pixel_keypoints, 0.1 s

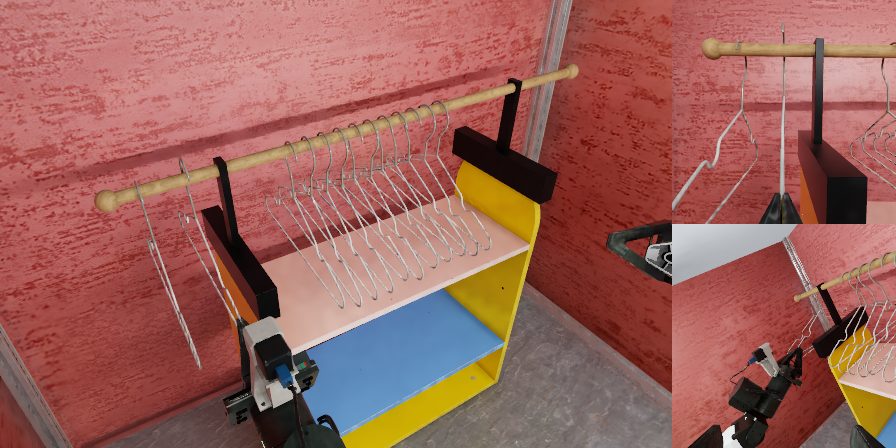R 309 25 510, -98 -18 1, 3 -13 99, 70. L -107 120 571, -47 -77 43, 87 -32 37, 2. Camera 952, -3 -82 -57

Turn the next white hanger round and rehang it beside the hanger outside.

R887568500827550495775525504 L452805515415656515402664518
